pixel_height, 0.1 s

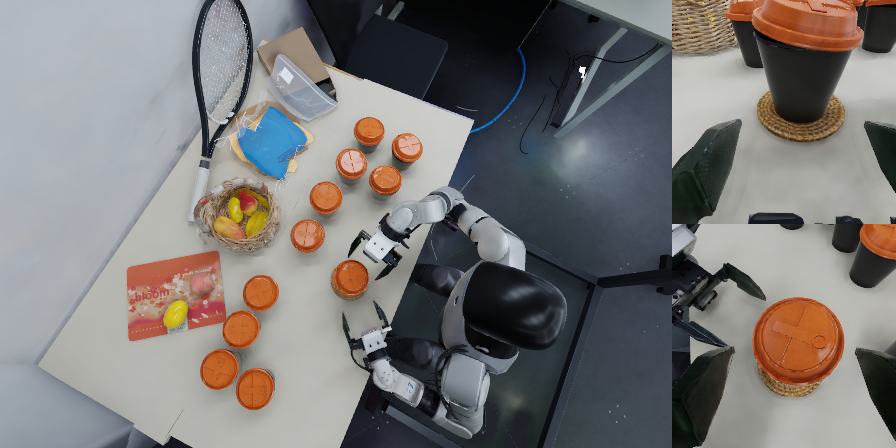R 73 810 115, -53 60 -60, -75 0 66, 81. L 66 901 12, -34 19 92, 94 0 35, 82. Camera 955, 0 96 27, 100 0 0

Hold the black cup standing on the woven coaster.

R363264148500502500501 L361308057501501501500
